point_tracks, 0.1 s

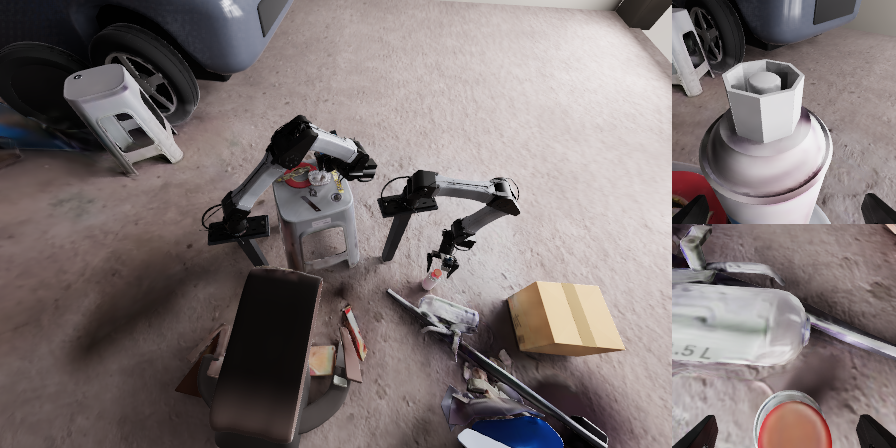R 463 221 1193, -24 95 20, -94 -28 18, 85. L -36 -287 1031, -48 -60 64, 87 -44 24, 94. Camera 820, -1 -52 -86
0: (446.6, 248.1, 1.170)
1: (449.9, 276.4, 1.184)
2: (426.4, 269.3, 1.203)
10: (342.0, 164.5, 0.954)
11: (339.4, 145.3, 1.045)
12: (314.0, 156.1, 1.018)

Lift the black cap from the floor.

0: (447.4, 244.7, 1.163)
1: (450.3, 273.0, 1.180)
2: (426.8, 265.7, 1.199)
10: (344.7, 162.7, 0.925)
11: (341.6, 146.0, 1.024)
12: (315.9, 157.6, 0.996)
